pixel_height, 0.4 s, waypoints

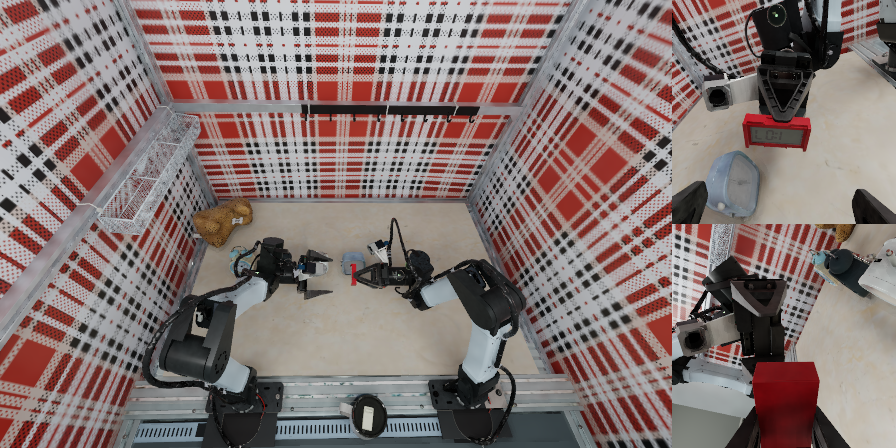R 76 740 414, -100 0 -1, 0 94 34, 33. L -8 723 406, 98 21 8, 1 32 -95, 90. Camera 888, 1 77 64, 100 -2 0

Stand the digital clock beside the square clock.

R357276147546500500467 L329274165464499500501
